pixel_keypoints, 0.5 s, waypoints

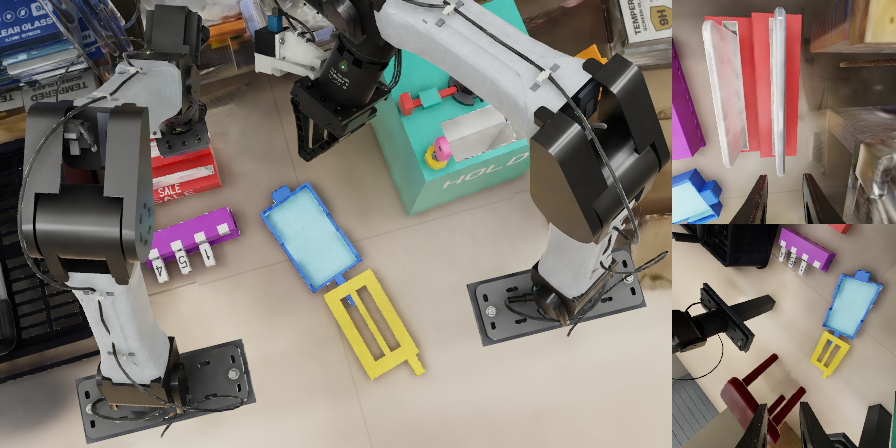R -24 -86 852, -37 63 68, 56 -43 71, 24. L -217 -133 1071, -15 9 98, -26 -96 5, 27. Camera 1157, 0 -17 -99

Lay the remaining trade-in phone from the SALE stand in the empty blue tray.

R521260500466397498491373502 L346341541346351536353393536
